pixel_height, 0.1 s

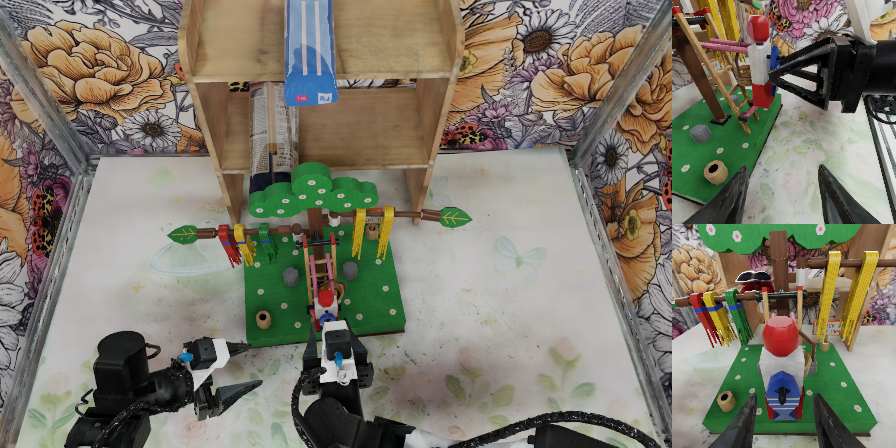R -4 745 273, -13 11 98, 99 3 13, 46. L -130 777 225, 90 24 35, 36 0 -93, 56. Camera 926, 1 85 53, 100 -1 0

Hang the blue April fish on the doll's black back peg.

R336341178499504499500 L248366149500500500501
